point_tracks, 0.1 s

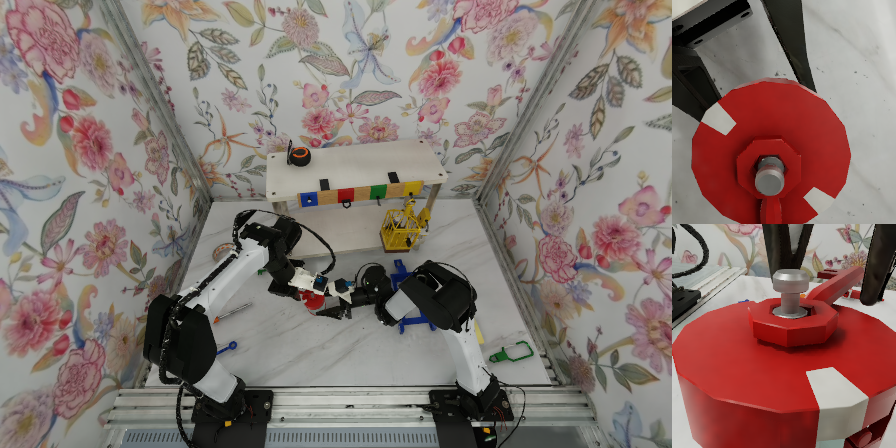R -50 235 843, -98 17 -3, -16 -78 60, 51. L -101 189 795, 31 67 68, -33 75 -58, 34. Camera 878, -1 -64 -77
0: (359.1, 296.5, 0.847)
1: (320.5, 315.8, 0.821)
2: (317.5, 292.7, 0.864)
10: (280.5, 267.8, 0.713)
11: (295.5, 300.9, 0.779)
12: (303.3, 283.7, 0.810)

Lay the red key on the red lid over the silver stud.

0: (359.1, 296.5, 0.847)
1: (319.6, 309.0, 0.834)
2: (318.3, 298.9, 0.852)
10: (276.4, 262.1, 0.696)
11: (295.4, 301.5, 0.750)
12: (305.9, 269.5, 0.804)
